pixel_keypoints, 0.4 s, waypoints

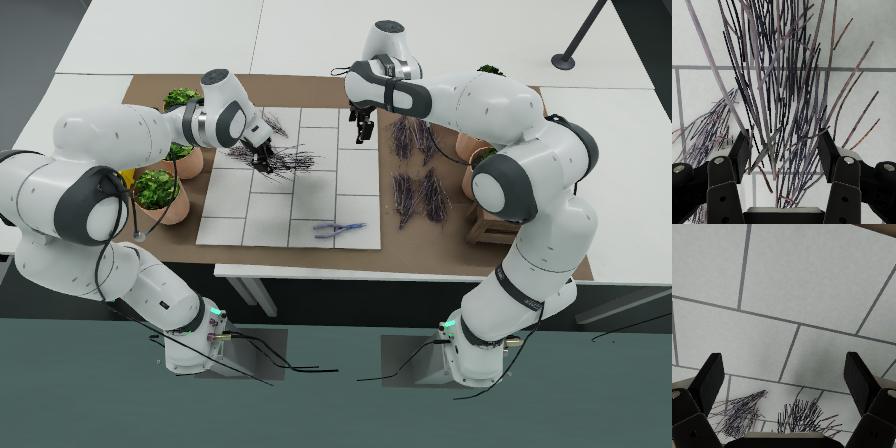R 58 -279 1128, -18 49 86, 22 87 -45, 87. L -203 -188 1149, 22 45 87, -2 89 -46, 58. Camera 1036, 0 -45 -89

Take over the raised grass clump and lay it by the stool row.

R527318510513344507519380511 L442359505456404514455390498
